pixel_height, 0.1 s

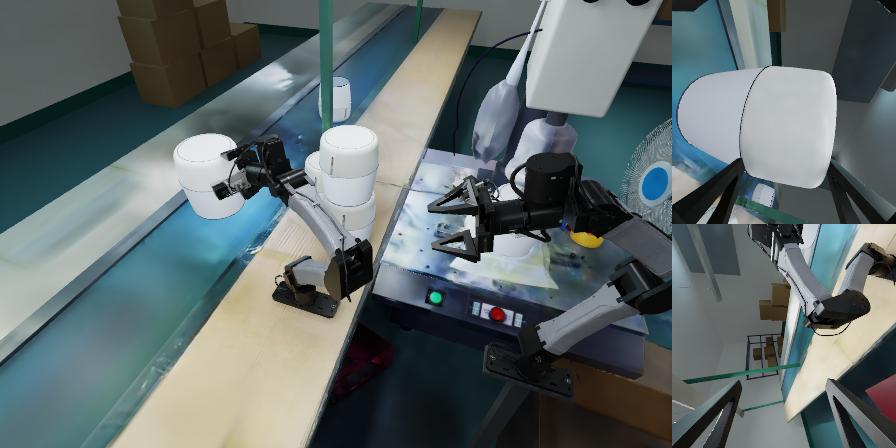R 178 433 493, -97 24 7, 24 97 3, 91. L -285 548 859, -80 23 55, -21 -97 10, 87. Camera 910, 0 65 76, 100 0 0

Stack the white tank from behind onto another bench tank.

R437227477500500500501 L232166370501504502490
